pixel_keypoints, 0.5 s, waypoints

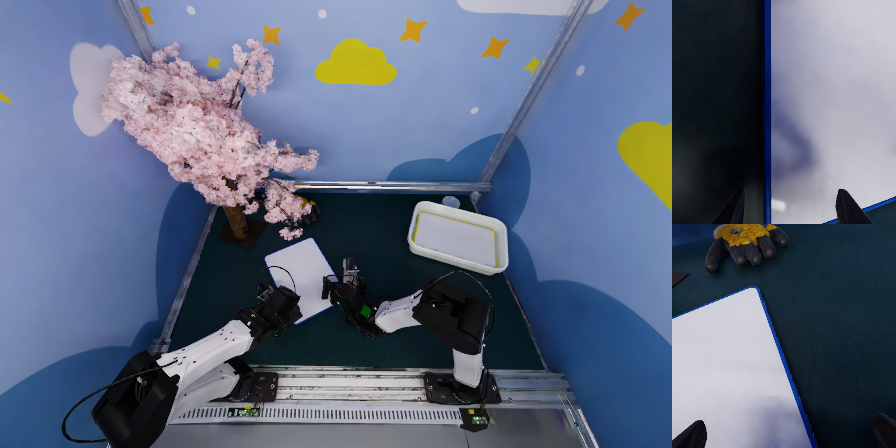R 11 186 925, -29 -39 87, 94 2 33, 96. L -147 285 873, 16 15 98, 81 -59 -4, 54. Camera 888, 1 -63 -78

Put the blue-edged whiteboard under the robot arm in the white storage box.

R512624518481596508515586515 L440647507466626505445648505
